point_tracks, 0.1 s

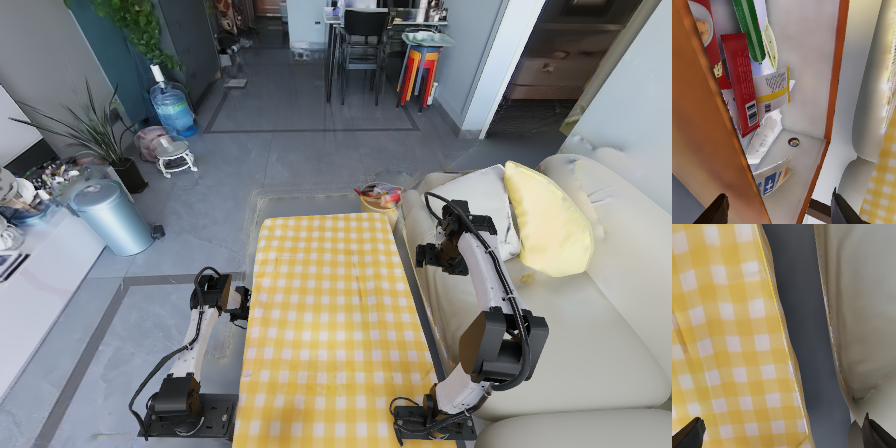R 286 129 799, -2 50 87, 99 15 -7, 91. L -253 408 1196, 88 26 40, 46 -66 -60, 56. Camera 1275, 2 -69 -72
0: (449.4, 251.4, 0.695)
1: (414.8, 265.2, 0.802)
2: (453.1, 271.3, 0.795)
10: (250.6, 313.9, 1.148)
11: (281.2, 313.3, 1.174)
12: (275.3, 321.2, 1.219)

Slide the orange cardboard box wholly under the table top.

0: (449.4, 251.4, 0.695)
1: (414.6, 265.1, 0.802)
2: (453.3, 271.3, 0.795)
10: (248.4, 310.5, 1.167)
11: (278.6, 310.0, 1.192)
12: (272.9, 317.8, 1.238)
